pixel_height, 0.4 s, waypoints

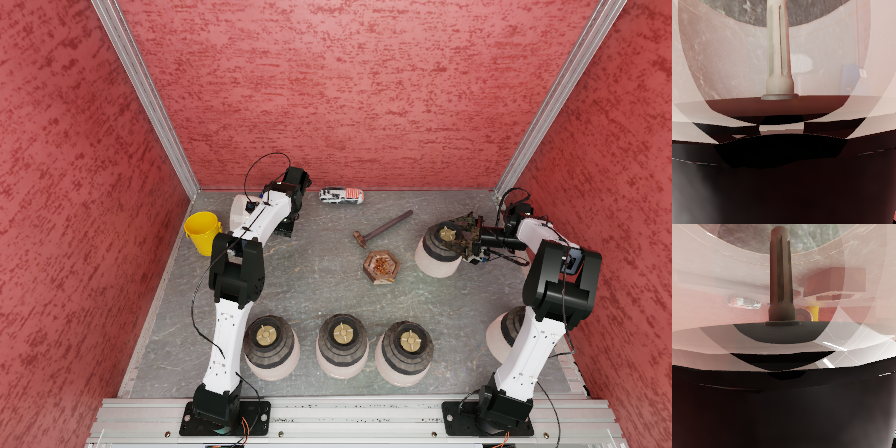R 331 739 558, -90 29 33, -35 0 -94, 77. L -169 799 650, -30 87 40, 13 -38 92, 76. Camera 882, 1 78 62, 100 -1 0

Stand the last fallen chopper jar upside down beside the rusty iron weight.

R448234143500500500481 L280219092503500499481
